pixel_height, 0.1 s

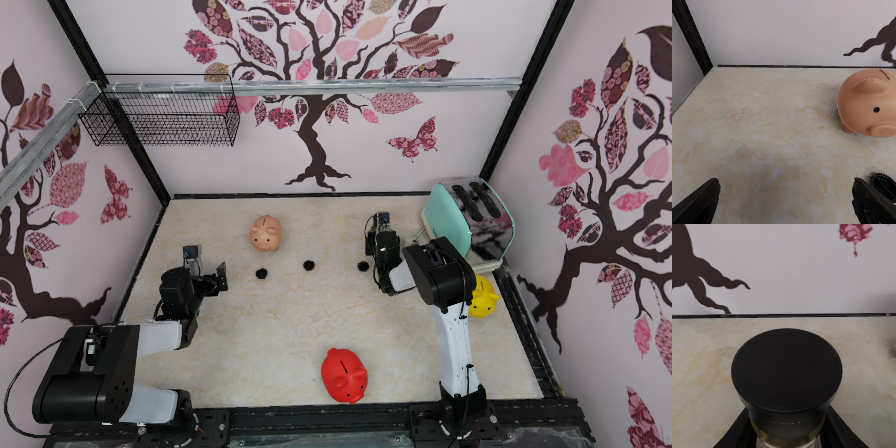R 141 832 680, -2 26 97, 100 -2 3, 43. L -358 778 504, -6 37 93, 100 2 6, 95. Camera 889, 0 76 65, 100 0 0

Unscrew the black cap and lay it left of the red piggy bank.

R374221145503459503457 L221273139498543500500
